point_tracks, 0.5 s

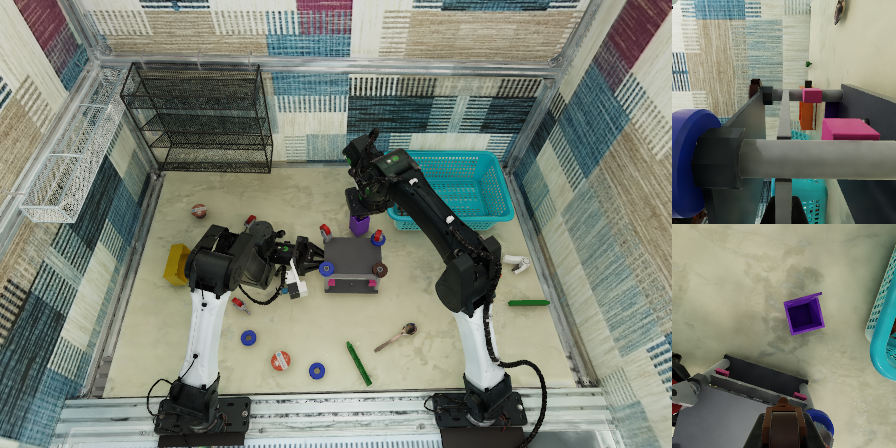R 66 -36 989, -12 27 95, 96 -22 19, 19. L -16 94 1033, 99 14 -8, -1 57 82, 6. Camera 982, 1 -57 -82
0: (373.2, 192.7, 0.875)
1: (355.2, 211.2, 0.986)
2: (370.3, 207.8, 0.993)
10: (284.2, 254.0, 1.042)
11: (329.9, 263.0, 1.043)
12: (329.9, 258.1, 1.022)

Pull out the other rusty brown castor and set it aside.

0: (402.0, 178.7, 0.915)
1: (383.2, 193.0, 1.030)
2: (390.4, 191.4, 1.034)
10: (284.5, 256.0, 1.046)
11: (330.2, 263.6, 1.047)
12: (330.3, 259.7, 1.031)
